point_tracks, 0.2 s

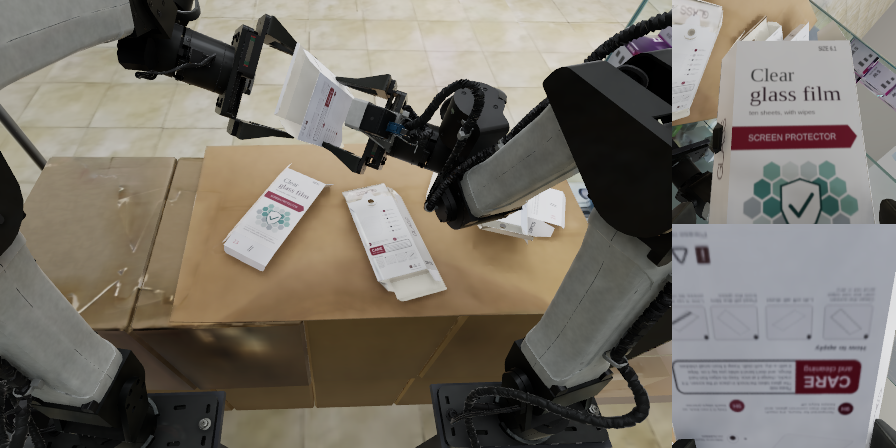R -3 -153 539, -92 -37 13, 34 -92 -20, 82. L -52 -164 504, 88 20 44, 31 -93 -20, 94. Camera 550, 2 -58 -82
0: (416.3, 142.6, 0.524)
1: (321.3, 148.5, 0.549)
2: (346.2, 76.2, 0.529)
10: (199.7, 60.8, 0.451)
11: (308.9, 51.4, 0.493)
12: (283.1, 139.5, 0.516)

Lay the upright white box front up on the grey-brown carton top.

0: (416.3, 142.6, 0.524)
1: (322.0, 146.6, 0.549)
2: (345.6, 78.2, 0.530)
10: (200.6, 61.6, 0.453)
11: (309.2, 52.7, 0.495)
12: (283.2, 140.3, 0.518)
